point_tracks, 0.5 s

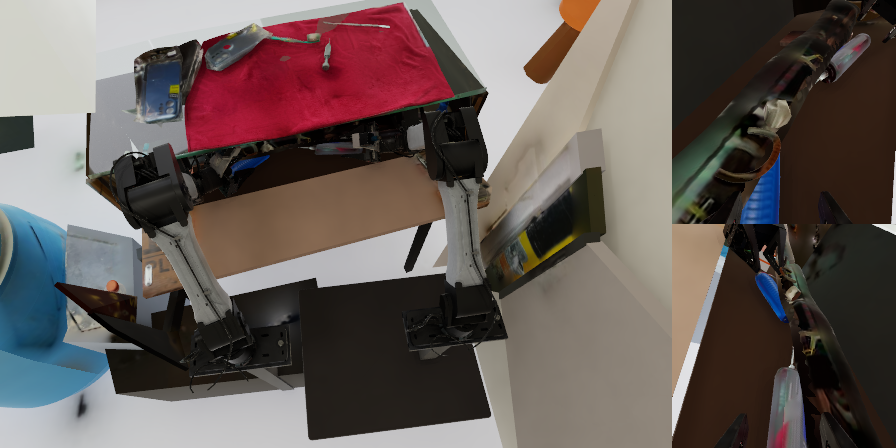R 25 -210 1037, -96 6 26, -8 -99 -8, 47. L -244 -159 1024, 66 -44 62, 66 73 -19, 50. Camera 889, -2 -47 -88
0: (389.5, 141.2, 1.006)
1: (346.1, 158.8, 1.040)
2: (344.2, 133.6, 1.035)
10: (205.6, 181.0, 0.950)
11: (252.6, 173.6, 1.017)
12: (236.4, 155.4, 1.031)

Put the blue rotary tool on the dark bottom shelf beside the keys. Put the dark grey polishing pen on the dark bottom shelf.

0: (401.7, 154.2, 0.953)
1: (355.0, 172.7, 0.975)
2: (352.9, 146.5, 0.976)
10: (205.8, 198.2, 0.918)
11: (255.8, 187.4, 0.973)
12: (239.1, 168.8, 0.992)
